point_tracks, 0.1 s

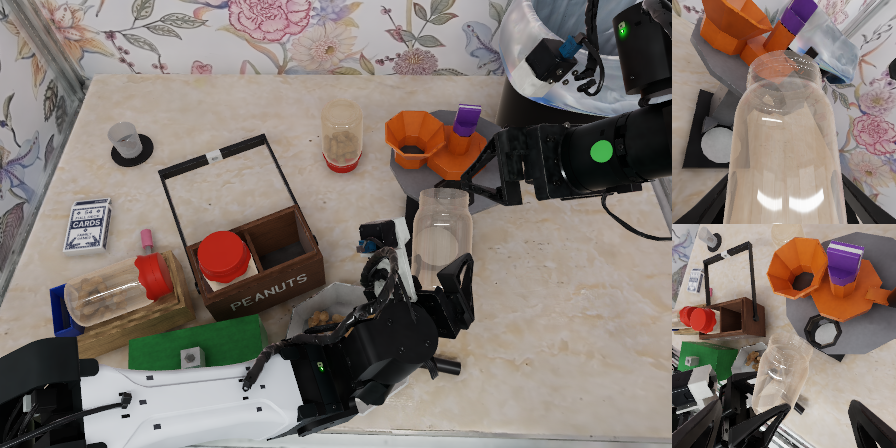R 179 -49 503, -47 10 88, 87 -9 48, 94. L 128 50 586, 55 -58 60, 71 -6 -70, 71. Camera 710, -2 -51 -86
0: (617.3, 151.1, 0.398)
1: (465.3, 180.1, 0.476)
2: (541.5, 175.2, 0.530)
10: (393.6, 334.9, 0.513)
11: (473.2, 264.8, 0.554)
12: (409.3, 264.5, 0.618)

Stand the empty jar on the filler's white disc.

0: (612.4, 149.8, 0.401)
1: (463.0, 180.6, 0.481)
2: (540.7, 176.0, 0.534)
10: (401.3, 322.6, 0.509)
11: (466.8, 242.1, 0.546)
12: (431.2, 239.5, 0.582)
